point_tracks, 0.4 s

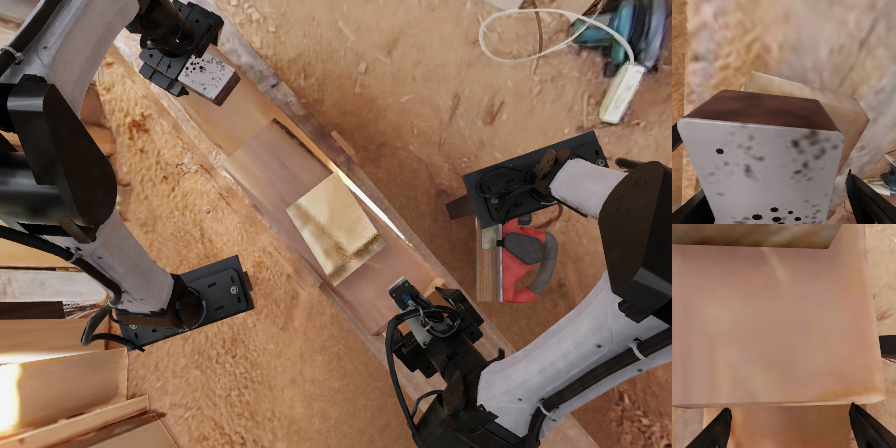R 129 136 666, -22 -33 92, 77 -64 -4, 83. L -226 -258 697, 5 5 100, 51 -86 2, 88. Camera 717, -4 -5 -100
0: (455.7, 359.4, 0.556)
1: (393.2, 332.3, 0.669)
2: (444.9, 290.8, 0.664)
10: (164.5, 28.3, 0.577)
11: (214.5, 37.1, 0.697)
12: (180.2, 93.8, 0.696)

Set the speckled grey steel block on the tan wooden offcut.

0: (455.6, 359.2, 0.557)
1: (392.9, 330.8, 0.669)
2: (444.5, 289.7, 0.664)
10: (165.4, 31.1, 0.580)
11: (214.8, 40.7, 0.701)
12: (180.0, 96.8, 0.698)
